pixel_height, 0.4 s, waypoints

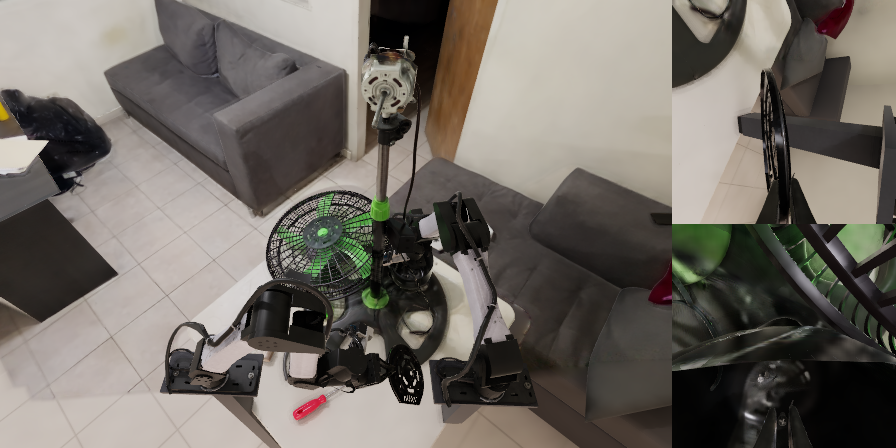R 219 1088 702, -15 98 16, -20 -19 96, 7. L 109 934 289, 83 52 20, 55 -83 -8, 6. Camera 1200, -2 78 63, 100 3 0

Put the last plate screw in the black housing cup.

R407264104502501500493 L392386208487489503495
